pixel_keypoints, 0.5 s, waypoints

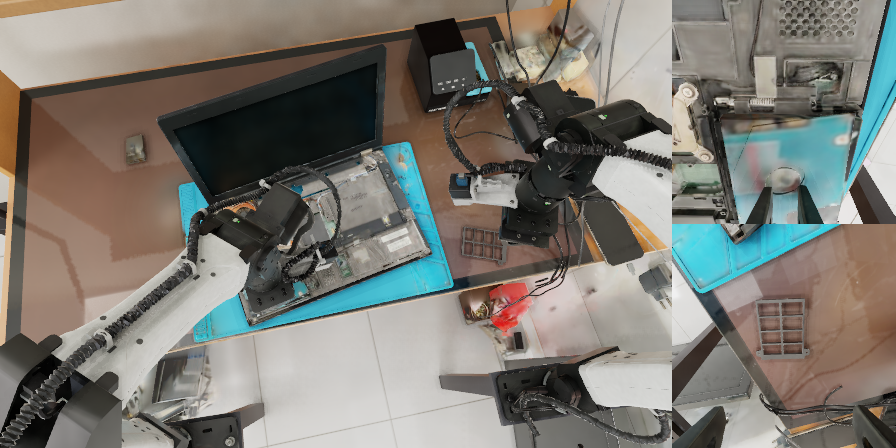R 273 -10 664, 1 33 94, 20 -93 32, 77. L -106 102 711, 1 33 94, 38 87 -31, 16. Camera 750, 0 -33 -94

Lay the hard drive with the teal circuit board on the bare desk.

R709443500671536498675447501 L425569499447644479426552516
